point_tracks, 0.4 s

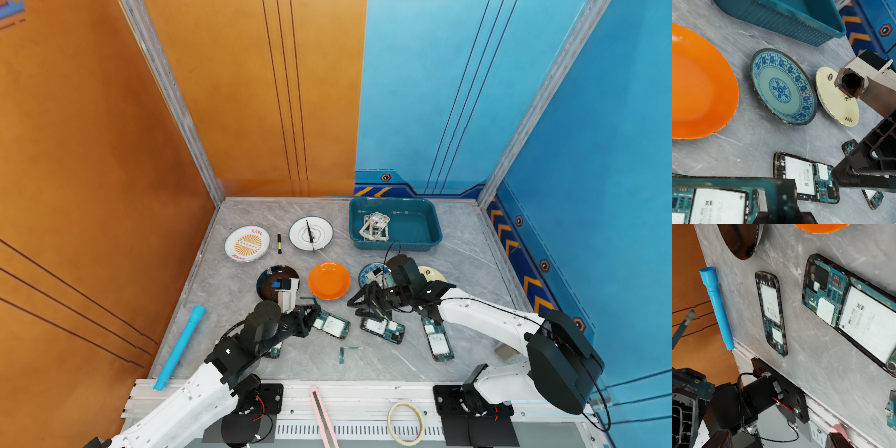R 54 234 773, -84 35 42, 53 70 48, 42. L -57 230 749, 68 -20 71, 69 -17 -71, 14. Camera 874, 0 -65 -76
0: (394.8, 297.4, 0.722)
1: (349.5, 301.5, 0.758)
2: (360.5, 313.7, 0.787)
10: (278.7, 329.6, 0.664)
11: (319.2, 309.1, 0.737)
12: (311.2, 308.5, 0.761)

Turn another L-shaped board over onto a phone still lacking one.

0: (385.9, 300.6, 0.712)
1: (346.2, 311.0, 0.767)
2: (358.8, 320.0, 0.785)
10: (273.9, 328.4, 0.648)
11: (306.2, 307.6, 0.748)
12: (299.3, 311.3, 0.760)
